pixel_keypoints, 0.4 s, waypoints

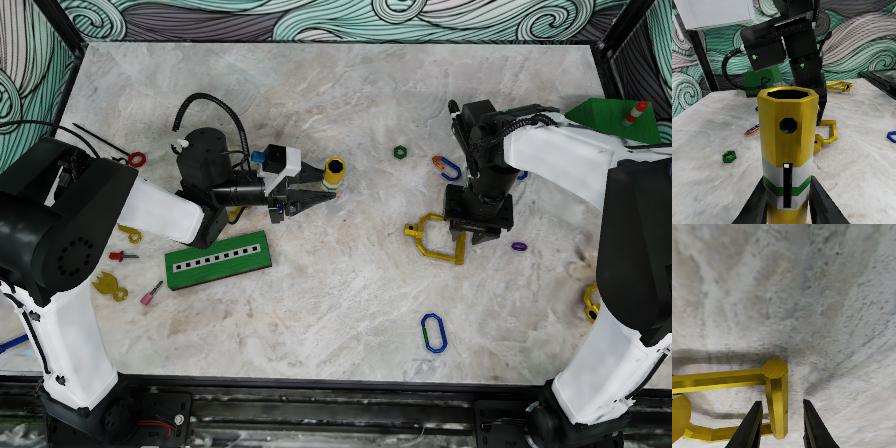R 220 20 733, -2 57 82, 98 17 -9, 28. L -15 -61 679, 100 -3 8, 6 95 -31, 28. Camera 698, -2 -42 -91

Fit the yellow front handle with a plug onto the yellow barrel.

R649454508614516506640523507 L414445500491450507490433494
